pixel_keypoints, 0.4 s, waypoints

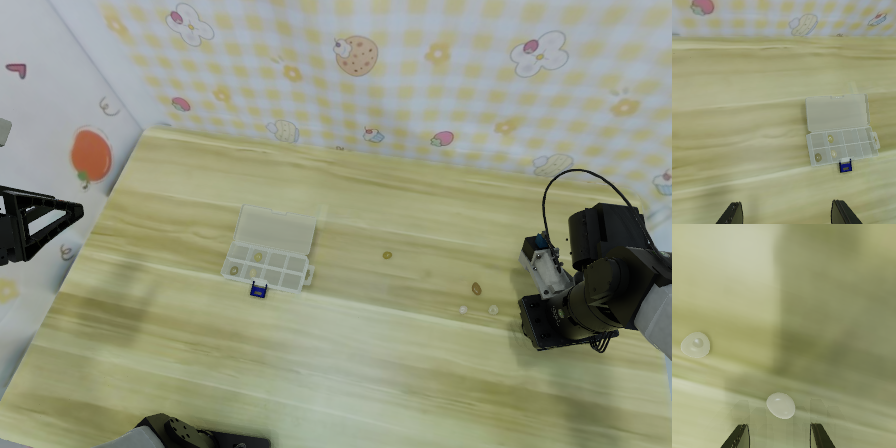R 300 152 551, 7 41 91, 99 -15 0, 33. L -319 -18 430, 44 -23 87, 90 20 -40, 49. Camera 615, -6 -42 -91

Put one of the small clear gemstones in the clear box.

R739639535679669525717660527 L108515500242484502208468498
